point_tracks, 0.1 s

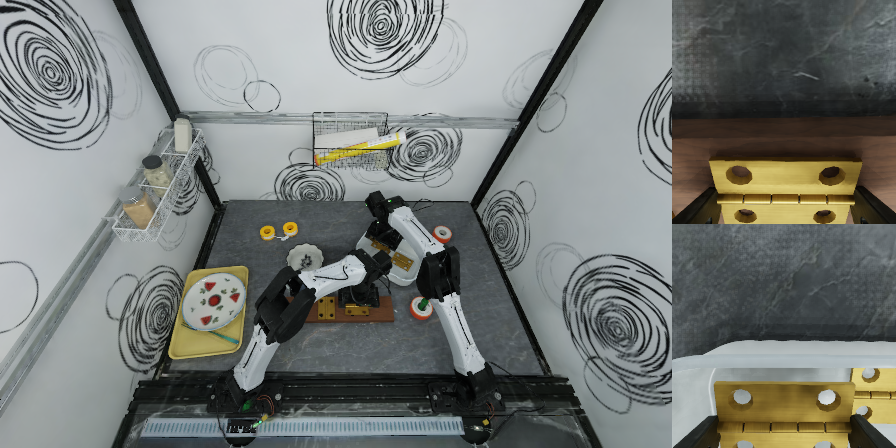R 178 73 1046, 8 49 87, 84 43 -32, 77. L 68 263 898, -2 65 76, 100 1 2, 77. Camera 900, 2 -64 -77
0: (385.5, 228.3, 0.942)
1: (371.8, 237.6, 1.062)
2: (394.7, 249.3, 1.031)
10: (360.3, 287.3, 0.807)
11: (371.8, 305.0, 0.899)
12: (342.1, 304.9, 0.897)

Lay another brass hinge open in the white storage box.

0: (384.3, 231.0, 0.959)
1: (371.7, 241.1, 1.077)
2: (393.2, 251.6, 1.047)
10: (360.3, 286.9, 0.807)
11: (371.1, 304.6, 0.899)
12: (342.9, 304.6, 0.897)
